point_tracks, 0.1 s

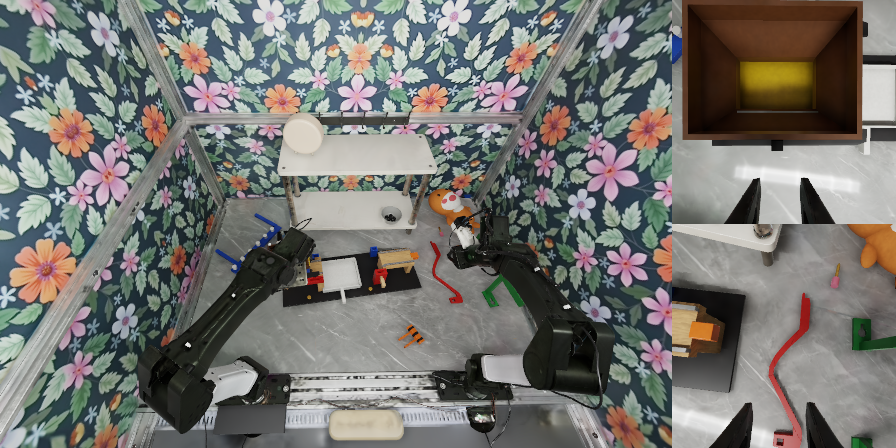R 385 99 882, -14 11 98, 97 -20 17, 37. L -132 150 785, -6 23 97, 99 -11 9, 29. Camera 908, 0 -63 -78
0: (480.3, 254.9, 0.764)
1: (447.6, 256.9, 0.877)
2: (463.5, 252.9, 0.887)
10: (284.9, 273.8, 0.668)
11: (298.6, 275.1, 0.787)
12: (281.4, 277.4, 0.783)

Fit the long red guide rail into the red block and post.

0: (477.4, 249.2, 0.798)
1: (447.9, 249.7, 0.915)
2: (464.3, 247.3, 0.920)
10: (285.0, 273.8, 0.668)
11: (298.7, 275.1, 0.787)
12: (281.2, 277.4, 0.783)
